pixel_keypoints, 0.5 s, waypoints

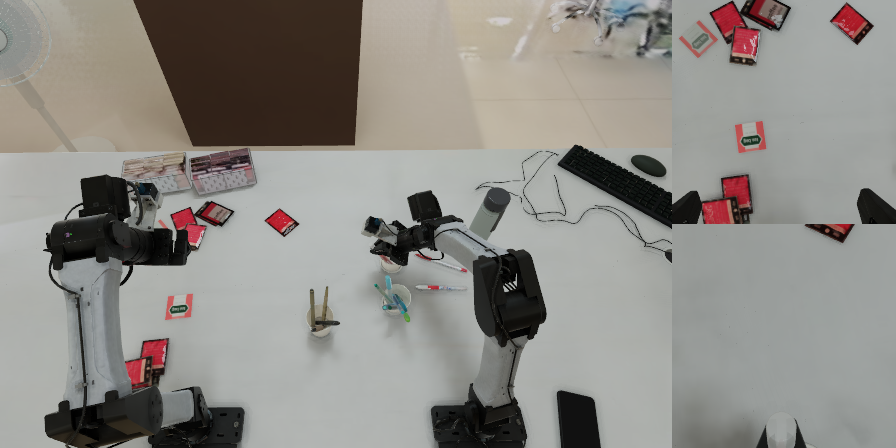R 104 68 1039, -68 26 68, 20 -83 51, 8. L -344 51 778, 1 13 99, 100 0 -1, 95. Camera 976, 0 -57 -82

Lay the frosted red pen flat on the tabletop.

R562491420524516428526507425 L297531500358538500299538500
